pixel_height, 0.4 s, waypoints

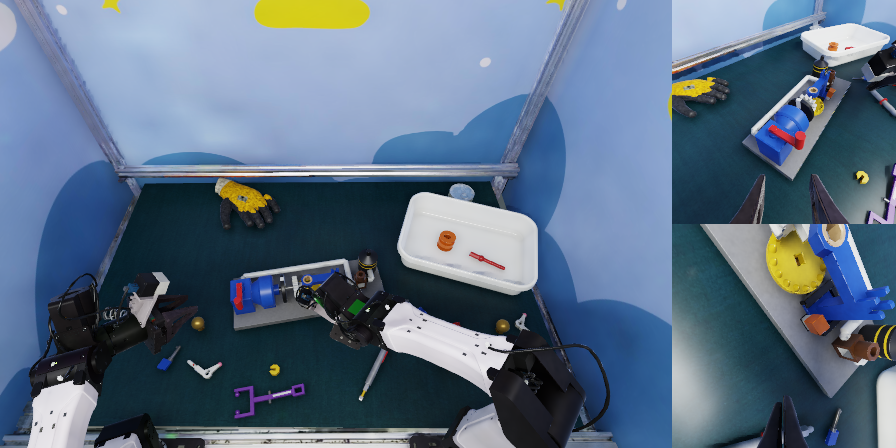R 27 784 380, -10 87 49, 43 -40 81, 0. L -296 685 355, 65 38 66, 71 1 -71, 32. Camera 883, 0 77 64, 100 0 0

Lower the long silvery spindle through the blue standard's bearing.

R360333092486461474500 L186306198500500500501
